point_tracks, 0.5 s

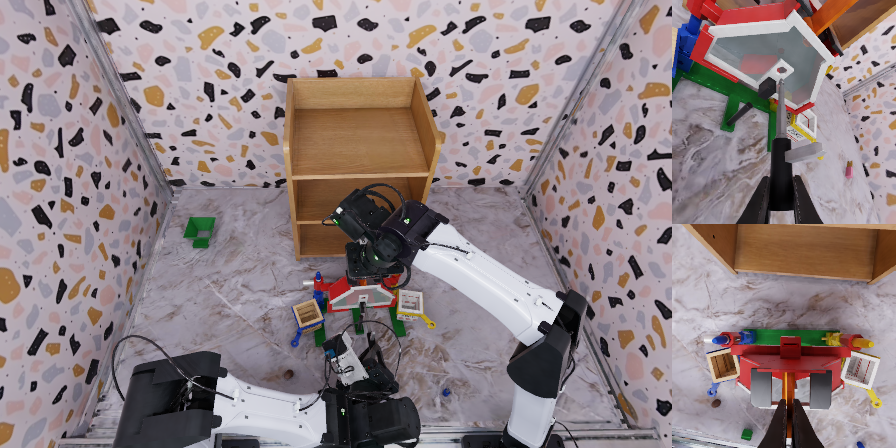R 61 86 773, -11 29 95, 99 -6 14, 3. L 74 255 760, 22 -46 86, 74 -49 -46, 15. Camera 883, 2 -64 -77
0: (379.2, 253.9, 0.659)
1: (360.7, 267.0, 0.771)
2: (371.7, 266.1, 0.775)
10: (363.4, 404.3, 0.657)
11: (379.9, 349.0, 0.752)
12: (366.2, 354.9, 0.768)

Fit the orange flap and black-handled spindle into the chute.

0: (378.9, 260.0, 0.669)
1: (361.3, 271.7, 0.782)
2: (370.8, 270.9, 0.785)
10: (363.4, 404.2, 0.657)
11: (377.0, 350.4, 0.756)
12: (369.1, 353.8, 0.765)
